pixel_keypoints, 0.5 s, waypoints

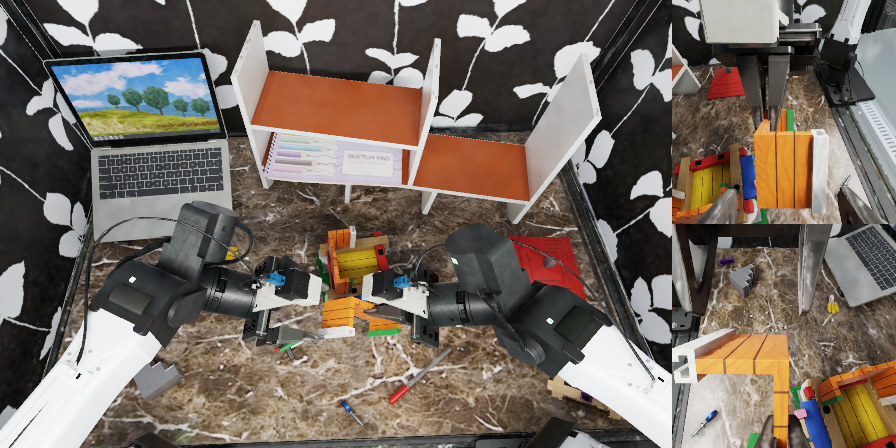R 54 123 595, -82 15 54, 11 -90 42, 7. L -26 119 562, 89 27 37, -11 90 -42, 65. Camera 818, 1 -49 -87

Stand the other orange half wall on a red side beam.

R624601506554603554560589550 L391603498472683492481586498
